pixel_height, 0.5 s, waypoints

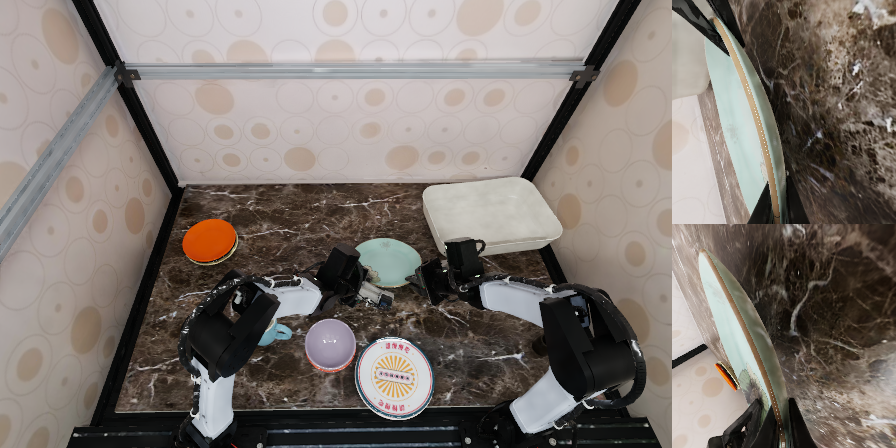R 198 832 481, -56 70 45, 32 68 -66, 7. L 88 838 483, 57 66 49, -32 73 -61, 8. Camera 894, 1 78 62, 100 -1 0

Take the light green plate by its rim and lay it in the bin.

R413274095506500501493 L368273092508500500492
